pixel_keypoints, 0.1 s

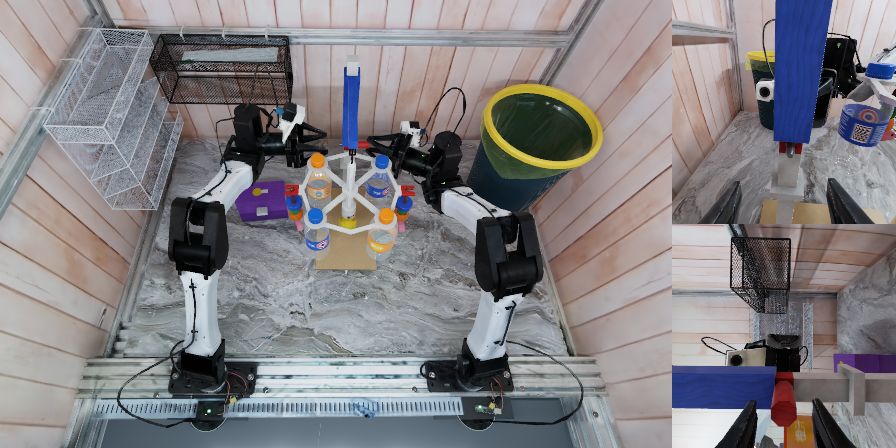R 89 -193 908, -90 -38 21, -1 50 87, 35. L -35 -201 910, 100 -4 5, 6 83 -55, 55. Camera 947, 1 -50 -86

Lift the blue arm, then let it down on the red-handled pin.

R591412496547373492544399499 L415382452468391465464360458
